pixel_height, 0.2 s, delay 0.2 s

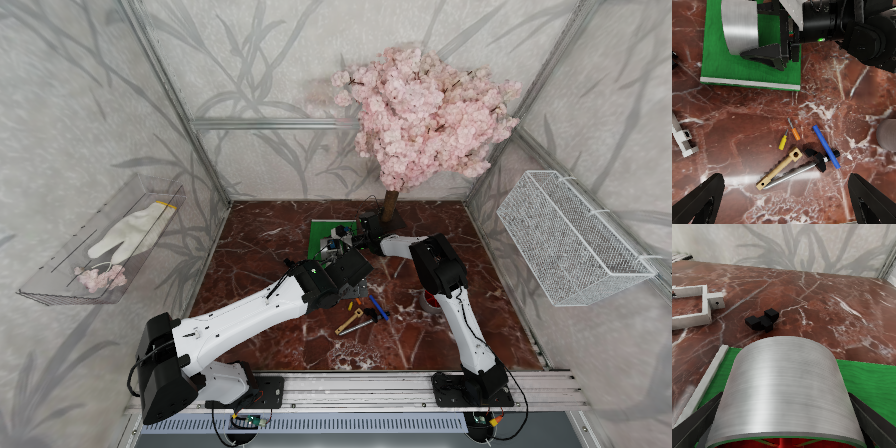R -29 744 496, -96 29 -5, -7 -6 100, 80. L 14 608 291, 16 85 50, 98 -19 1, 96. Camera 797, 0 77 64, 100 0 0

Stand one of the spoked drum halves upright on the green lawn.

R329249054502499501459 L342283189500500500500
